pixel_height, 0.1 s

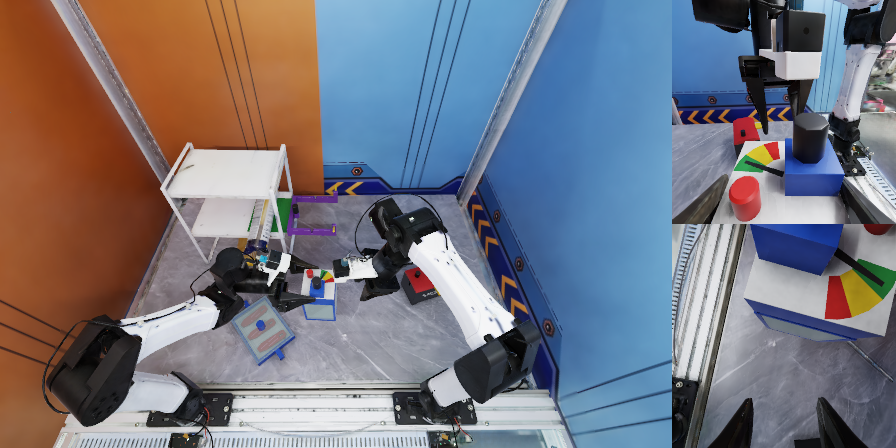R 58 638 339, -45 89 -7, -21 -3 98, 45. L -60 623 342, 100 0 -6, -6 2 -100, 76. Camera 879, 0 76 64, 100 1 0

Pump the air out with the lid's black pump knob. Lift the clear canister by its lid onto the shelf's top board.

R364283257507507499501 L304276284497498502458
